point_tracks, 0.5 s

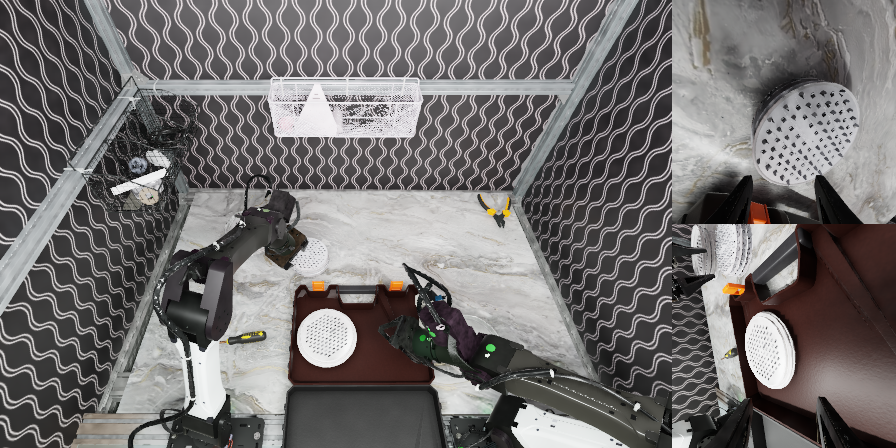R 124 252 789, -61 8 79, 66 60 45, 49. L -111 88 966, 23 39 89, 61 -78 18, 49. Camera 879, 0 -64 -77
0: (434.6, 345.3, 0.694)
1: (381.5, 327.9, 0.773)
2: (399.6, 341.9, 0.804)
10: (280.0, 240.8, 0.859)
11: (303.9, 245.8, 0.972)
12: (288.4, 265.5, 0.960)

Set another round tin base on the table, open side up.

0: (489.8, 337.9, 0.692)
1: (446.8, 334.7, 0.801)
2: (470.1, 338.9, 0.809)
10: (279.9, 240.9, 0.859)
11: (303.8, 246.0, 0.972)
12: (288.5, 265.3, 0.960)
